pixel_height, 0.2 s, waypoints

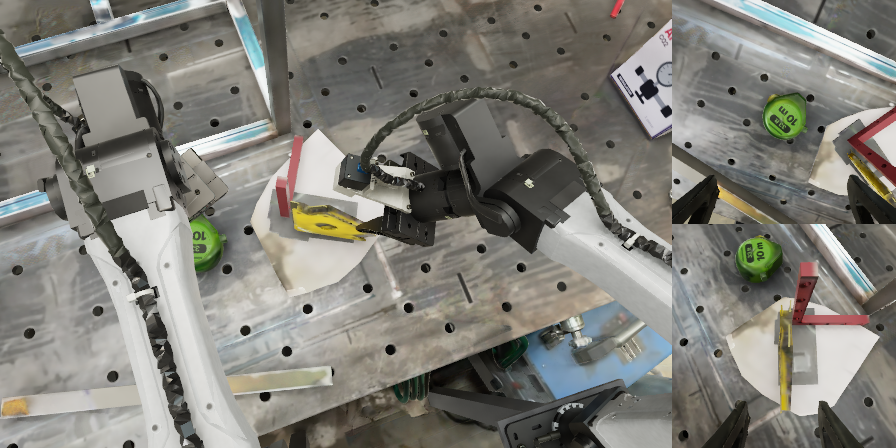R 80 618 198, -62 78 9, 14 0 99, 50. L -167 578 175, -17 97 18, 73 0 69, 93. Camera 743, 6 96 28, 100 -6 0

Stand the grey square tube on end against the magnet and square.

R374215126500500500501 L165224159500494499472
